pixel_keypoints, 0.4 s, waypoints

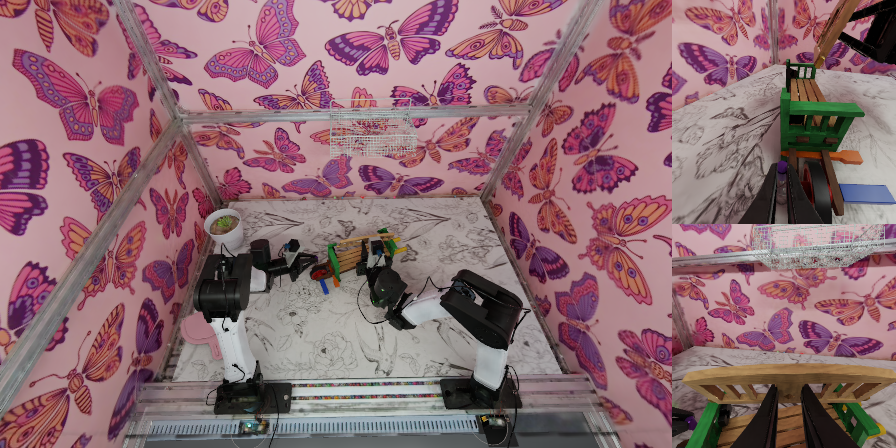R 97 60 862, -16 -80 58, 99 -14 9, 24. L -78 120 957, 91 -17 37, 38 72 -59, 11. Camera 887, -2 -64 -77

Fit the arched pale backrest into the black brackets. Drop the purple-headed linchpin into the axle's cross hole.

R541582500528529501534528499 L443565503480562498475546508
